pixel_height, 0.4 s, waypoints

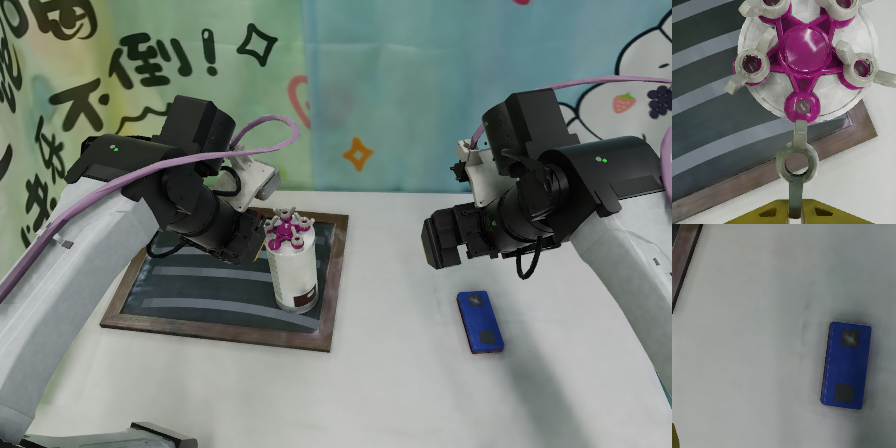R 172 465 370, -10 89 45, 97 0 23, 90. L -123 492 388, 24 90 37, 87 -4 -48, 4. Camera 726, -1 76 65, 100 1 0

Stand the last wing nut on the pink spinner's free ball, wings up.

R475241262500499500499 L247246238506490502496
